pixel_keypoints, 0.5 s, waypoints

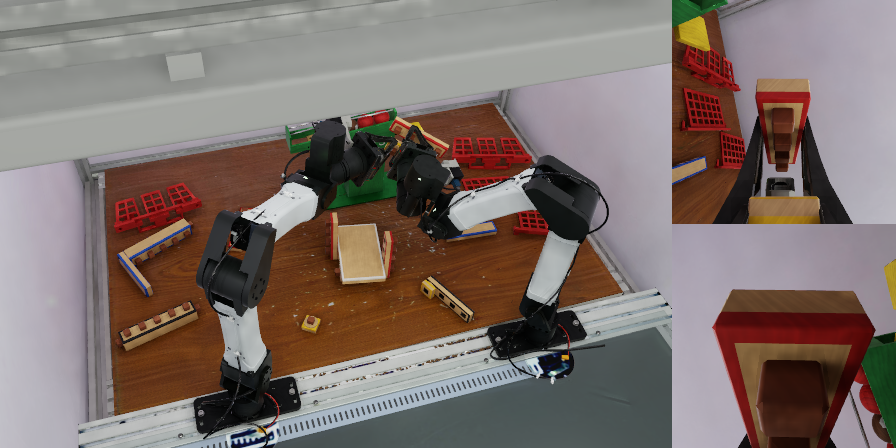R 158 -185 1355, 7 -80 59, -35 54 77, 31. L 106 -156 1311, 74 -37 56, 32 -55 -77, 30. Camera 1164, 1 -67 -74

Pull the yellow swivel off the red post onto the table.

R577433502580364511575374493 L483416502523382521519392502
